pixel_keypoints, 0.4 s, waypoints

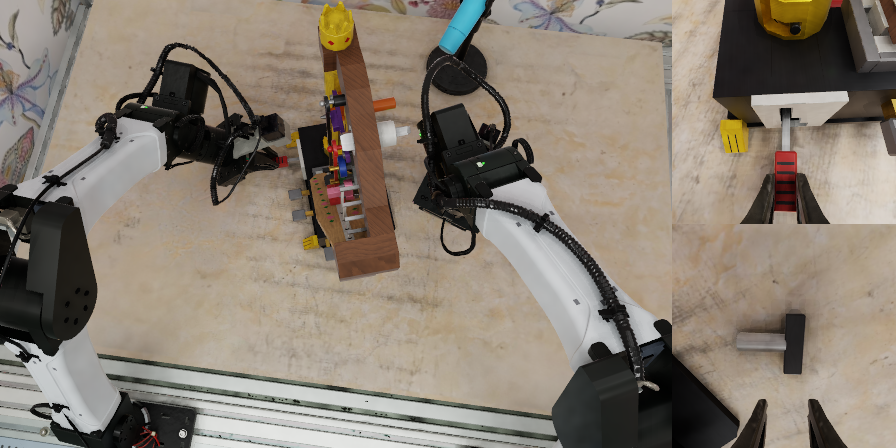R 177 -33 733, 11 4 99, 88 45 -12, 29. L -110 -108 782, 69 10 71, 13 96 -26, 15. Camera 764, -1 -25 -97

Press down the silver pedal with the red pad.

R622457499597459499624479499 L374391486437419494435402489
